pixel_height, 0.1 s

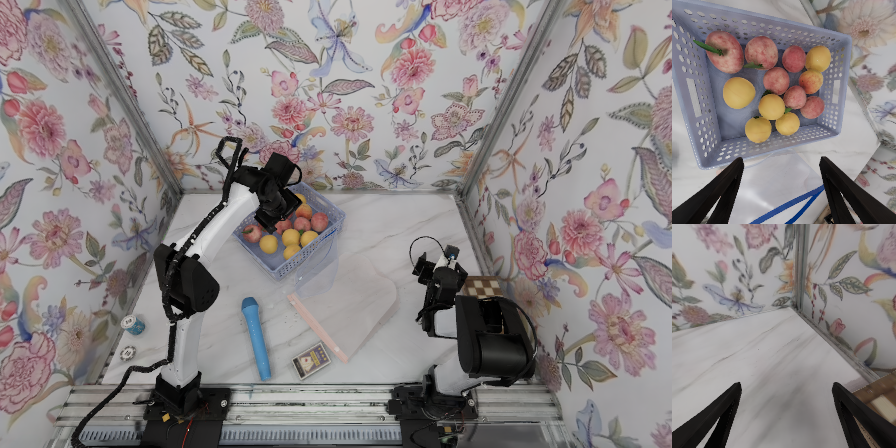R 317 780 500, 32 27 91, 94 6 -35, 94. L -151 681 590, 8 92 39, 68 -34 66, 79. Camera 880, 0 77 64, 100 0 0

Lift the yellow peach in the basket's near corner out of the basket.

L286227159486503497499
